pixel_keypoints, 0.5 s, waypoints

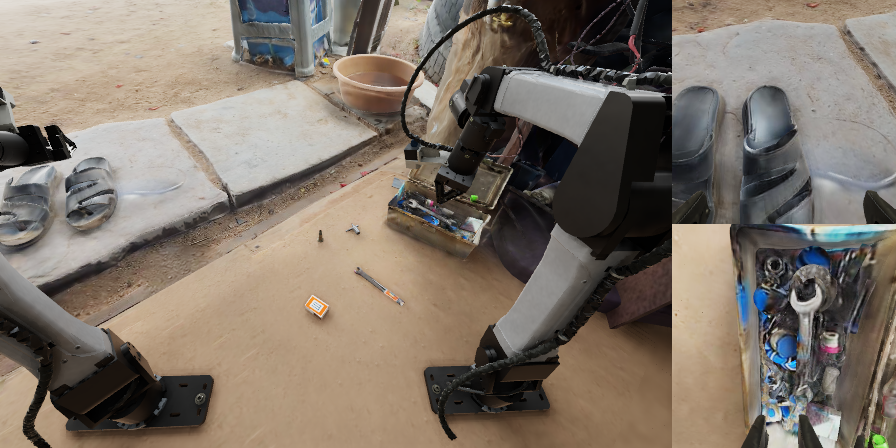R 236 -61 623, -11 60 79, 52 -65 56, 20. L -597 -150 577, -26 -20 94, 94 -27 20, 93. Camera 541, 5 -66 -75

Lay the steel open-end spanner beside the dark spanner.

R622427617597492595603474600 L160386500244382501177400499
